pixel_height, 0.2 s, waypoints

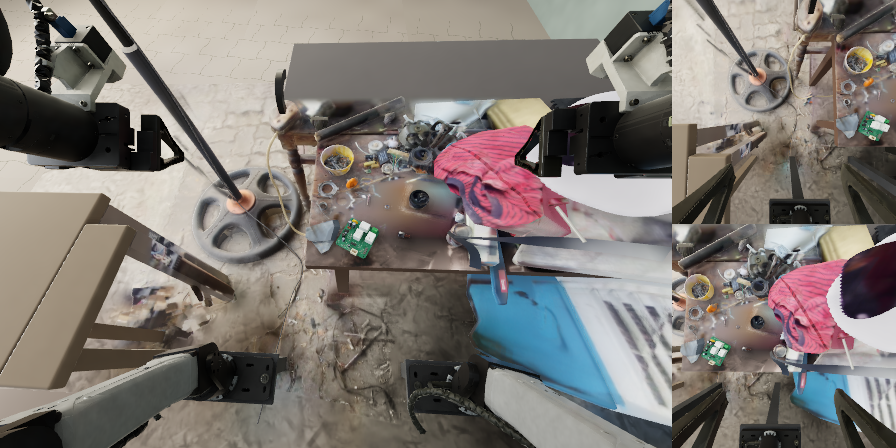R 272 248 212, 3 87 50, 100 -1 -4, 93. L -274 251 239, 1 87 49, 100 1 -5, 93. Camera 559, -3 89 45, 100 4 0

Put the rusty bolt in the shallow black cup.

R558161305500496500460
